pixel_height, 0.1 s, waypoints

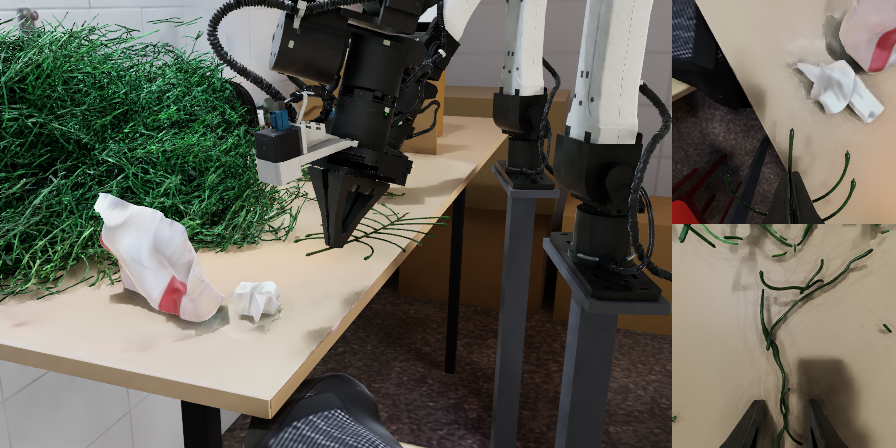R 36 270 1061, -44 90 -8, -19 -1 98, 34. L 0 207 644, -22 95 -20, -68 0 73, 3. Camera 337, 0 29 96, 100 0 0

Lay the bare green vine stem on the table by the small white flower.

R358192068499500501466 L336235130499500500497
